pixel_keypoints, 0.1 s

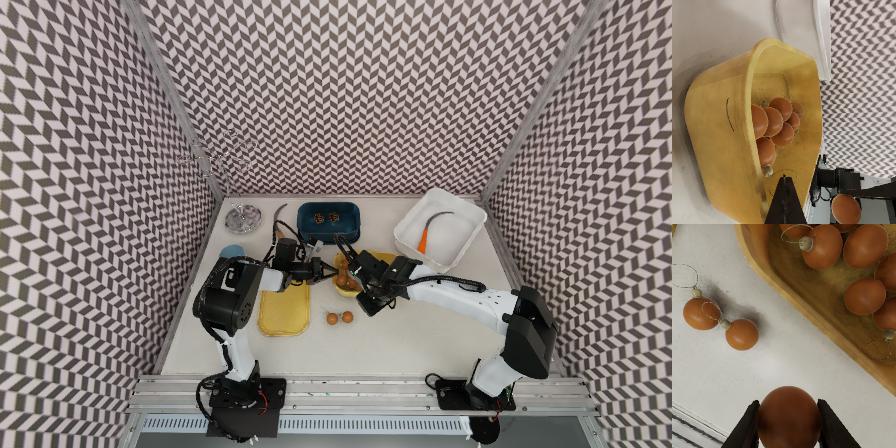R 97 231 802, -16 49 86, 80 -45 40, 36. L -3 158 907, 94 7 34, 34 -45 -83, 0. Camera 882, 0 -63 -78

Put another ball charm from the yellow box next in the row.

R543612515525633516535618513 L464572503499573507497575506
